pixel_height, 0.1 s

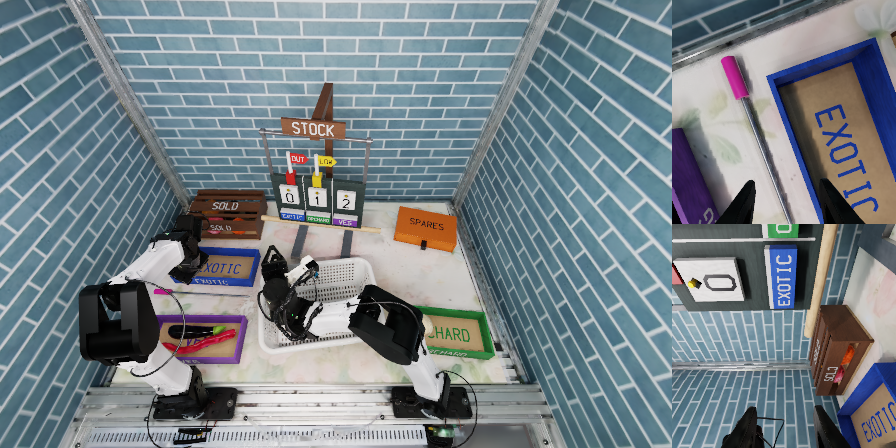R -173 684 464, -24 1 97, 1 100 -1, 40. L -454 788 464, -39 90 21, 38 -5 92, 46. Camera 893, 0 76 64, 100 -1 0

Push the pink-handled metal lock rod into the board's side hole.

R274254209500500500499 L182279092495475492501
